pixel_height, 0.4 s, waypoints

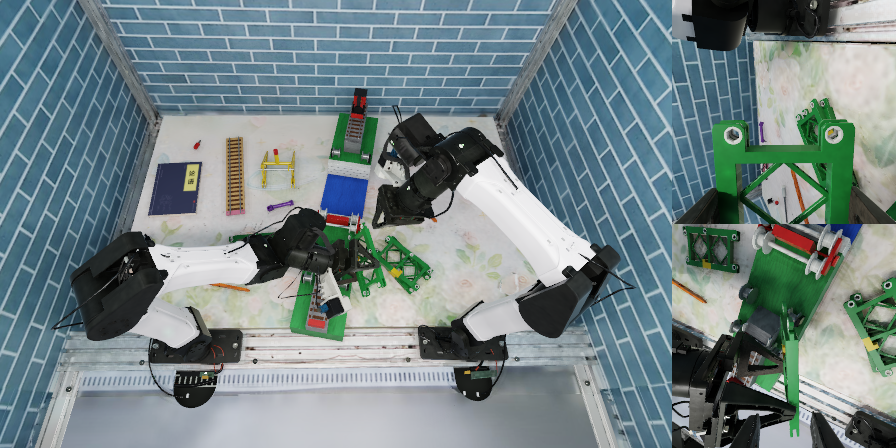R 111 637 365, -40 92 0, 89 39 23, 33. L 78 741 304, 89 46 -3, -46 89 -3, 78. Camera 890, 2 87 49, 100 -2 0

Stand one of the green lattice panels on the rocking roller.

R383223253500500500501 L368269176500505491458
